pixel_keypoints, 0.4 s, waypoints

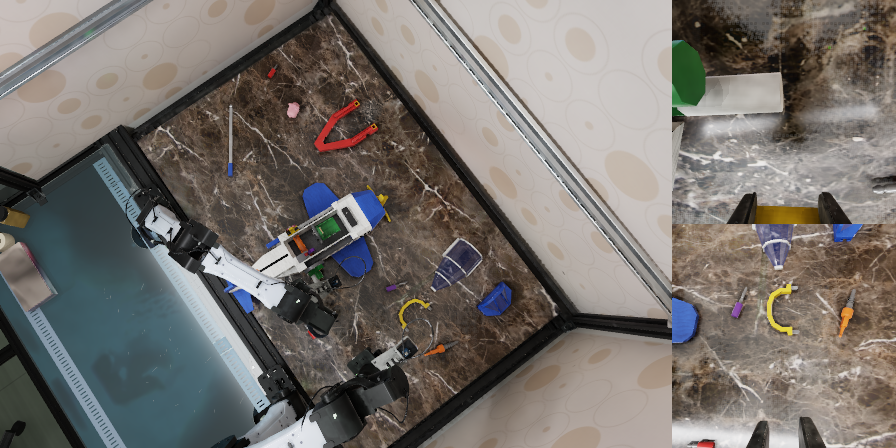R 110 292 1057, 39 -21 89, 65 75 -11, 17. L -93 202 1279, -2 12 99, 45 89 -10, 33. Camera 1346, 0 -15 -99

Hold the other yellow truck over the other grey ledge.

R531739500545690500554705500 L466619526471622524468613522
